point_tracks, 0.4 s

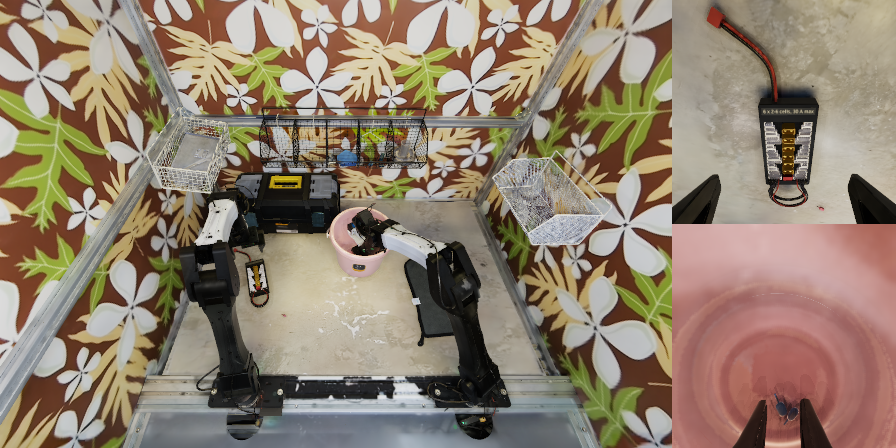R 97 124 1012, -15 42 89, 85 -41 34, 20. L -301 98 934, 1 66 75, 95 -23 19, 89. Camera 894, 0 -63 -78
0: (371.0, 246.3, 0.905)
1: (358.0, 260.1, 1.005)
2: (366.7, 255.2, 1.019)
10: (237.9, 229.9, 0.844)
11: (263.6, 248.7, 0.945)
12: (231.3, 256.7, 0.924)

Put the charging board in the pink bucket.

0: (371.2, 245.6, 0.902)
1: (358.1, 259.6, 1.002)
2: (367.1, 254.6, 1.016)
10: (244.3, 242.1, 0.883)
11: (268.3, 258.2, 0.985)
12: (237.5, 266.4, 0.964)
